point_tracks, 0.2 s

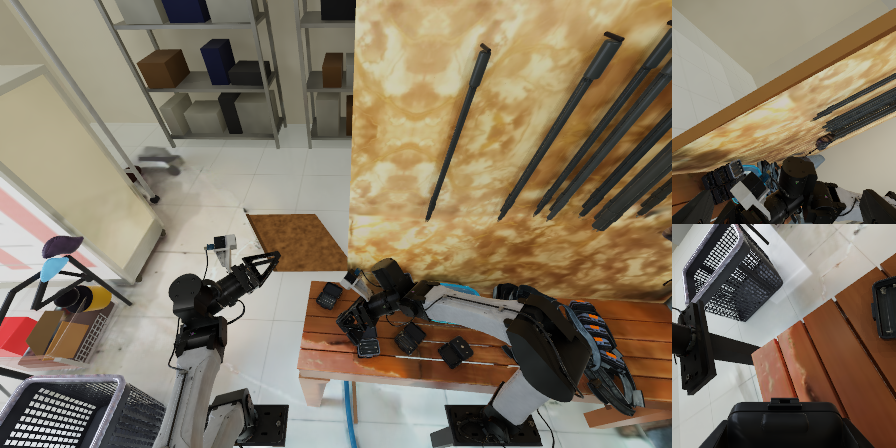R 30 262 752, -79 46 40, 37 -15 91, 61. L -146 84 631, 77 -52 38, 26 -28 -92, 87. Camera 854, -2 -67 -74
0: (383.6, 302.9, 0.703)
1: (341.5, 324.7, 0.715)
2: (351.3, 311.1, 0.789)
10: (226.9, 290.8, 0.586)
11: (275.2, 255.8, 0.581)
12: (272.9, 262.9, 0.680)

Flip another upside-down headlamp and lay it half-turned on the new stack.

0: (394.9, 297.1, 0.688)
1: (348.3, 311.5, 0.683)
2: (353.2, 302.5, 0.751)
10: (242.5, 298.0, 0.605)
11: (290.9, 268.6, 0.593)
12: (288.8, 273.3, 0.694)
